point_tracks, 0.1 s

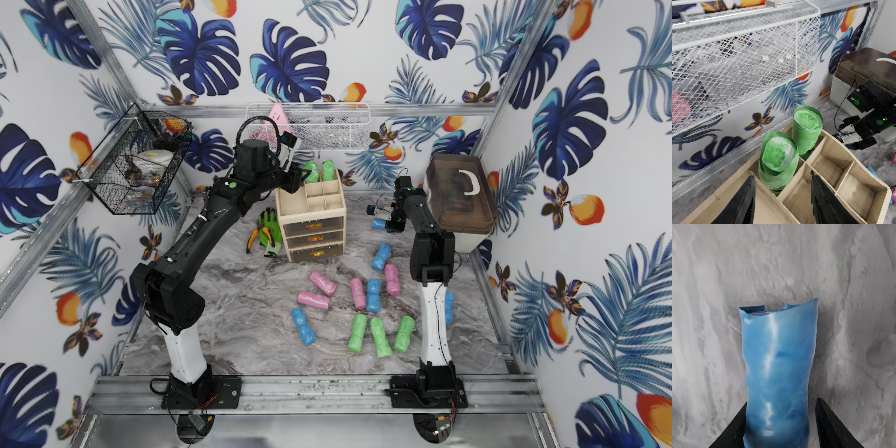R 214 6 1100, -12 37 92, 27 -88 39, 46. L -99 -156 807, 56 -33 76, 79 48 -38, 42. Camera 886, 0 -62 -78
0: (400.9, 212.9, 0.989)
1: (389.0, 232.9, 1.087)
2: (392.3, 218.1, 1.113)
10: (270.8, 178.4, 0.716)
11: (309.8, 174.0, 0.795)
12: (293.6, 165.3, 0.819)

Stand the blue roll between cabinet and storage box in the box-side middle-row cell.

0: (400.4, 215.1, 0.996)
1: (388.6, 234.5, 1.093)
2: (391.7, 221.2, 1.118)
10: (268.3, 177.4, 0.712)
11: (308.0, 173.3, 0.790)
12: (291.5, 164.1, 0.814)
